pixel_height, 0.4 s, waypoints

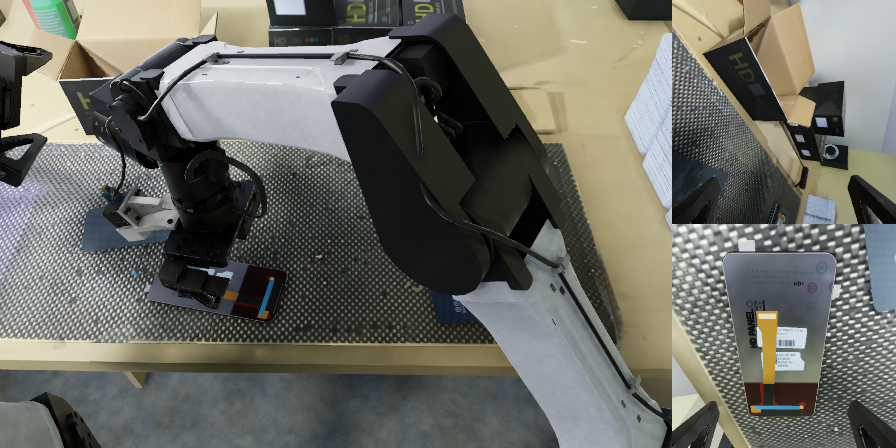R -131 512 341, 1 100 -1, 21 1 98, 95. L -321 365 455, 24 43 87, 34 -88 34, 95. Camera 559, -1 79 62, 100 1 0

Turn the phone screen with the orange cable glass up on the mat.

R233287006500500500500 L036099195500500500500
